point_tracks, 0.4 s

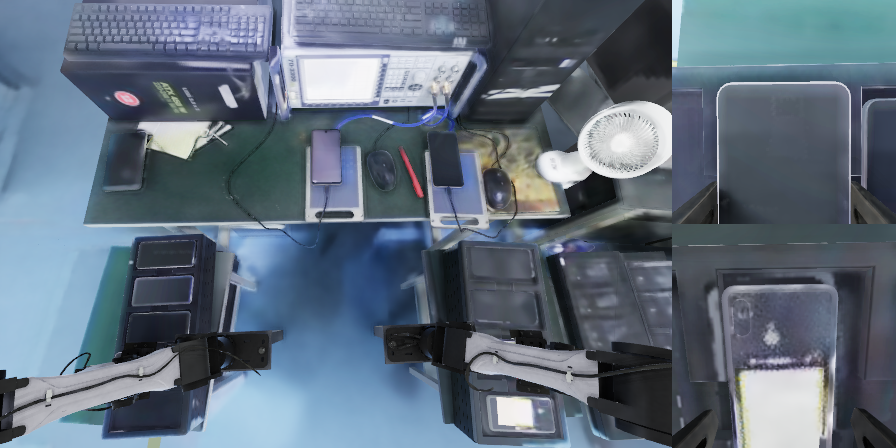R 477 344 774, 25 30 92, -5 95 -30, 91. L -504 370 773, -43 30 85, -3 -95 32, 80. Camera 997, 2 -30 -95
0: (538.8, 363.6, 0.664)
1: (518.7, 335.0, 0.791)
2: (524.4, 381.7, 0.758)
10: (132.8, 374.0, 0.671)
11: (142.9, 347.1, 0.789)
12: (136.2, 390.1, 0.757)

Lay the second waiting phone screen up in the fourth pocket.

0: (538.1, 363.6, 0.665)
1: (517.2, 334.4, 0.792)
2: (522.7, 381.5, 0.759)
10: (134.3, 373.9, 0.672)
11: (144.2, 349.2, 0.788)
12: (138.5, 386.7, 0.761)
